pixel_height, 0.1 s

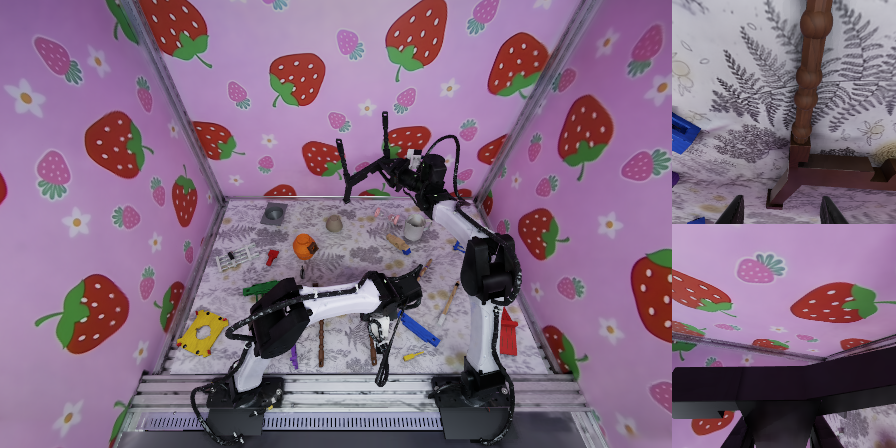R 146 569 724, -73 4 68, 18 97 13, 32. L 114 810 328, 3 96 28, -100 4 -3, 45. Camera 882, -1 77 64, 100 1 0

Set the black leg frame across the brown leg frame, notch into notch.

R381166313500500500468 L372314062498501504499
